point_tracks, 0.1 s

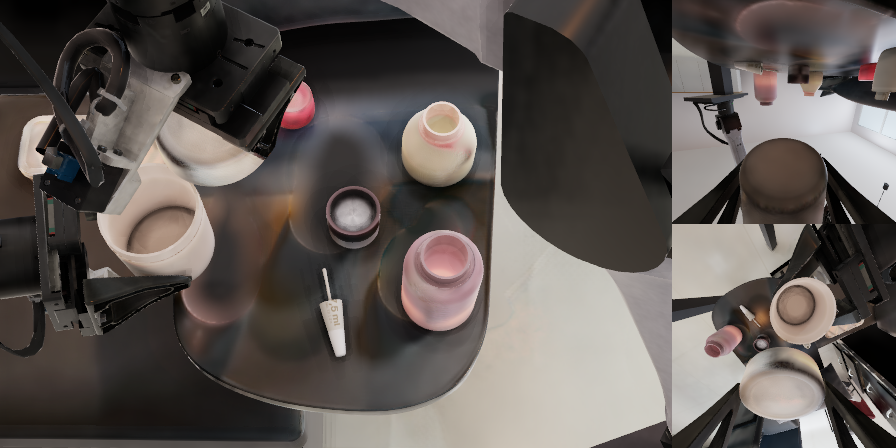R -83 -71 589, 6 41 91, -86 -45 26, 80. L -126 10 667, 97 -13 20, -21 -88 43, 70. Camera 1328, -5 -41 -91
0: (168.0, -0.8, 0.480)
1: (273.5, 148.9, 0.576)
2: (148.8, 85.5, 0.602)
10: (-1.2, 260.4, 0.643)
11: (159.8, 186.0, 0.686)
12: (175.1, 292.9, 0.648)

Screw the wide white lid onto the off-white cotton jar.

0: (80.1, 39.7, 0.464)
1: (215.2, 153.7, 0.570)
2: (67.5, 147.5, 0.578)
10: (-1.3, 260.4, 0.643)
11: (163.0, 209.0, 0.678)
12: (171.5, 267.7, 0.657)
